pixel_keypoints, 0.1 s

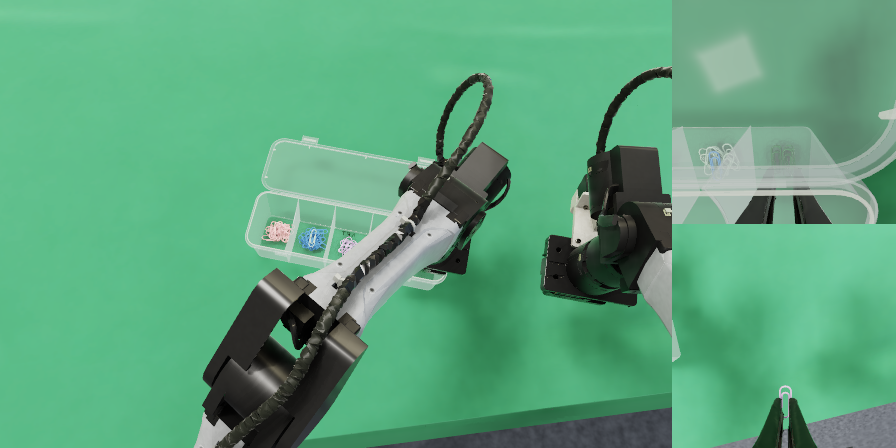R 286 73 721, 4 25 97, 98 18 -8, 7. L 123 47 817, 4 26 96, 98 19 -9, 16. Camera 797, 0 -41 -91

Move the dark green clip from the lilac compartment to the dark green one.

R766560500719584500735589500 L602504455601540462580533461
